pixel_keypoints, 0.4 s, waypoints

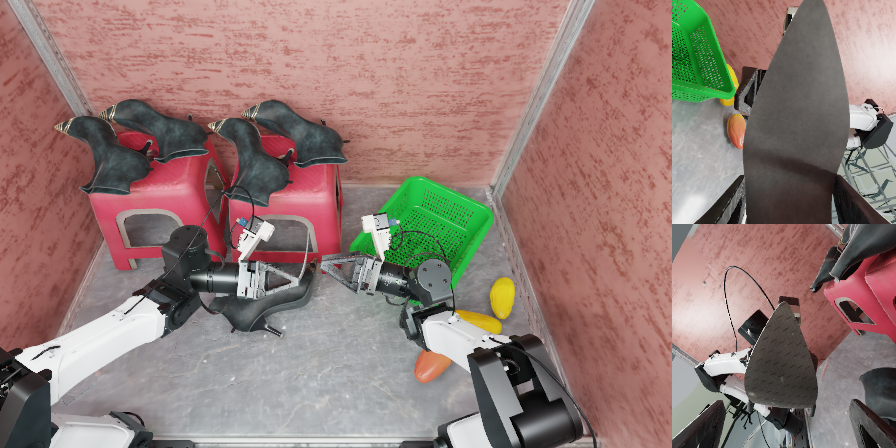R -14 71 719, -97 -25 -2, -2 0 100, 86. L -79 104 711, 100 7 7, 8 -13 -99, 62. Camera 891, 1 -63 -78

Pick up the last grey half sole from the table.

R541572500477557491478549499 L390580500456586504457585496
